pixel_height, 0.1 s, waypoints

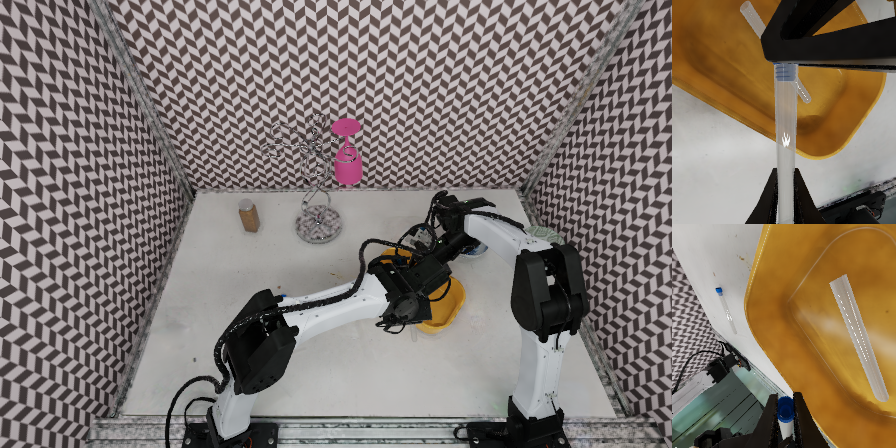R 172 771 446, -64 73 -24, 75 66 1, 14. L 165 770 350, 31 92 23, 95 -31 -3, 13. Camera 878, -1 78 63, 100 1 0

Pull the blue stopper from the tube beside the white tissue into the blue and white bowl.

R407267109500499500486 L411319107500499500487
